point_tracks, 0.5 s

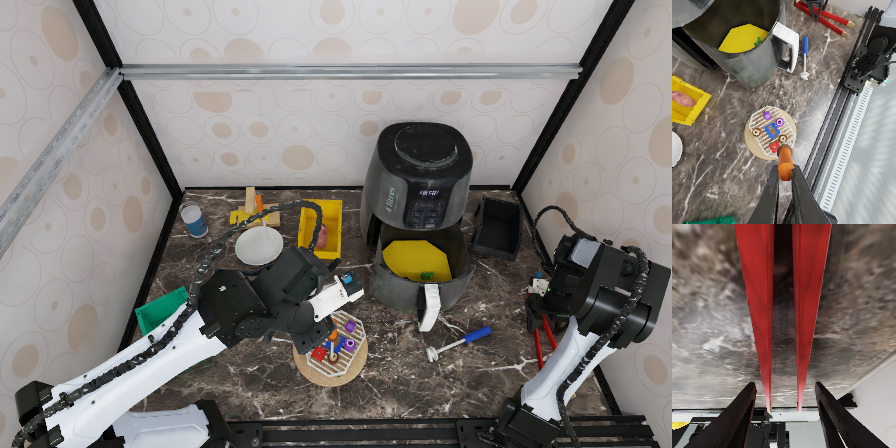R 518 263 906, -3 86 51, 100 6 -5, 61. L -13 180 659, 49 34 80, 44 69 -57, 14. Camera 884, 1 -63 -78
0: (560.5, 292.8, 0.845)
1: (527.3, 328.2, 0.908)
2: (560.5, 330.8, 0.904)
10: (289.6, 313.9, 0.563)
11: (333.1, 331.7, 0.649)
12: (325.0, 315.6, 0.669)

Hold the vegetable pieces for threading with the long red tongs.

0: (560.2, 293.1, 0.846)
1: (529.0, 328.6, 0.909)
2: (558.1, 330.9, 0.906)
10: (289.4, 312.7, 0.563)
11: (332.0, 326.1, 0.654)
12: (327.3, 316.8, 0.665)
